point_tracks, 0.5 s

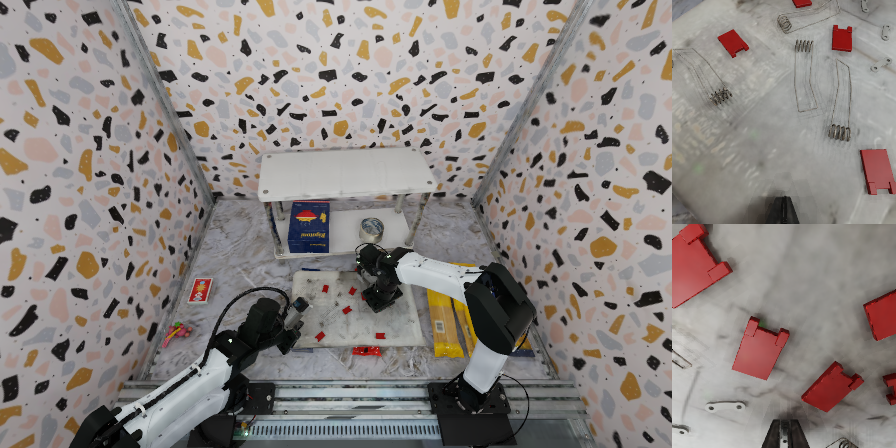R 127 254 857, -8 66 75, 86 -34 39, 6. L -105 293 808, 53 9 84, 66 57 -48, 0. Camera 864, 1 -65 -76
0: (385.3, 287.3, 0.767)
1: (373.8, 308.3, 0.852)
2: (380.5, 304.5, 0.862)
10: (269.4, 335.2, 0.707)
11: (301.9, 327.6, 0.803)
12: (297.7, 322.5, 0.813)

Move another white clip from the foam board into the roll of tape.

0: (392.3, 261.1, 0.739)
1: (372.8, 258.8, 0.853)
2: (378.8, 256.5, 0.858)
10: (269.2, 335.5, 0.708)
11: (301.3, 328.2, 0.804)
12: (297.1, 323.1, 0.814)
